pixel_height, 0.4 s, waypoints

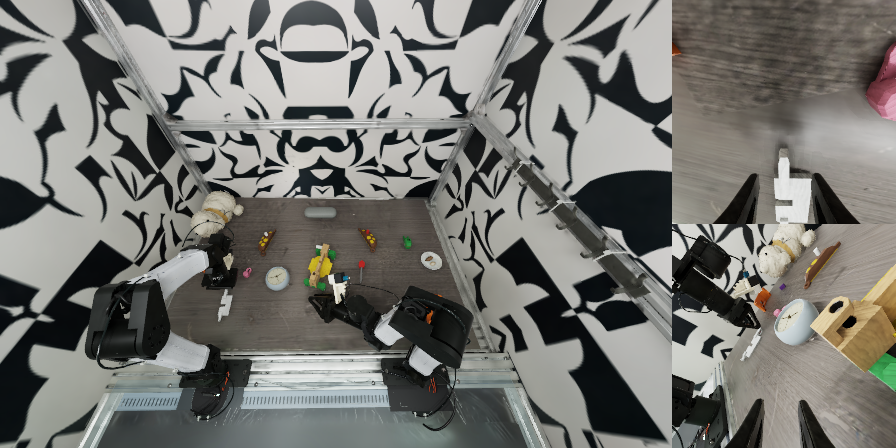R -68 715 252, -87 23 44, 46 71 53, 24. L -407 760 311, -19 98 -1, 98 19 8, 37. Camera 801, 0 78 63, 100 -1 0

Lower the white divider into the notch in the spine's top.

R315298086501499500501 L226290020499500500499
